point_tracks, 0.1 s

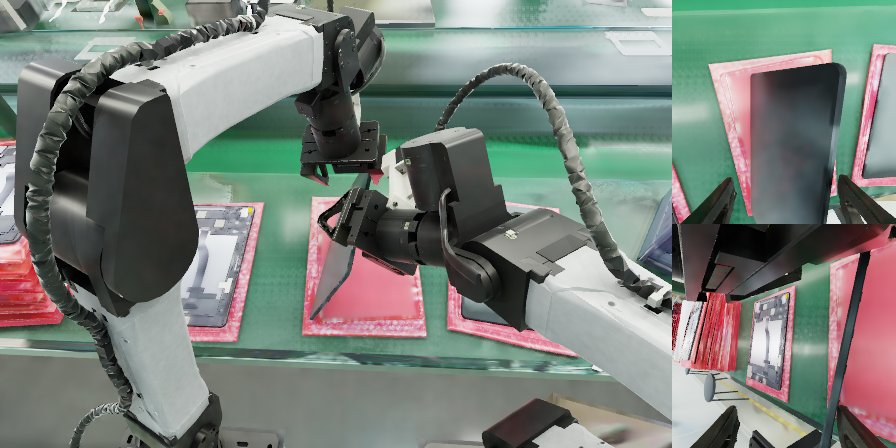R 12 9 504, -60 -3 80, 72 40 56, 67. L 22 -69 597, 20 45 87, 97 1 -22, 74. Camera 573, -3 -64 -76
0: (417.4, 236.5, 0.409)
1: (319.8, 217.1, 0.480)
2: (368.1, 243.5, 0.529)
10: (334.3, 125.1, 0.492)
11: (381.7, 177.3, 0.586)
12: (320.1, 178.5, 0.607)

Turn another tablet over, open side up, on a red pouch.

0: (417.4, 236.7, 0.409)
1: (320.2, 217.4, 0.481)
2: (367.9, 243.6, 0.529)
10: (338.8, 134.8, 0.499)
11: (388.6, 181.9, 0.591)
12: (328.1, 182.8, 0.617)
